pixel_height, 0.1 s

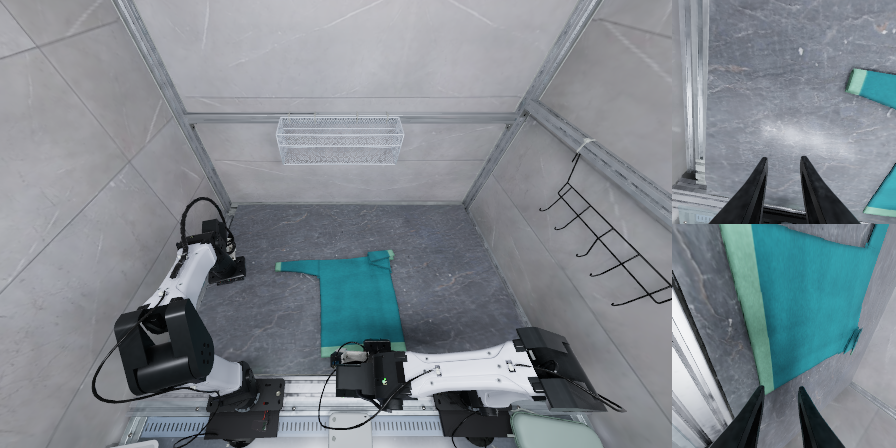R 105 710 147, 3 84 55, -1 -55 84, 33. L -320 686 342, -4 99 15, 97 0 26, 33. Camera 799, 0 77 64, 100 0 0

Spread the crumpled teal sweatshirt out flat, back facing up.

R375336108495519513501 L236279113500500500501
